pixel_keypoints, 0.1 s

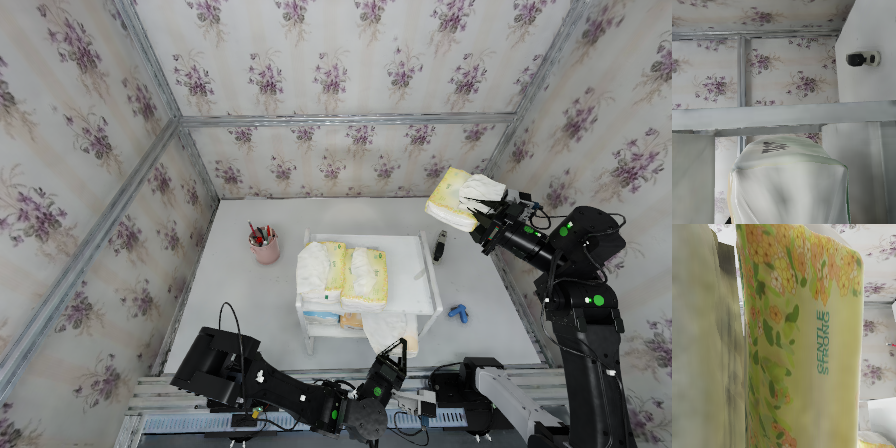R 252 -35 539, -69 -55 47, -1 65 76, 21. L 147 281 620, 59 -60 55, -5 65 76, 37. Camera 876, 1 -64 -77

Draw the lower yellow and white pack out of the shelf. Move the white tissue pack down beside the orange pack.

R687527500628469516625480486 L538754532563685505566681551
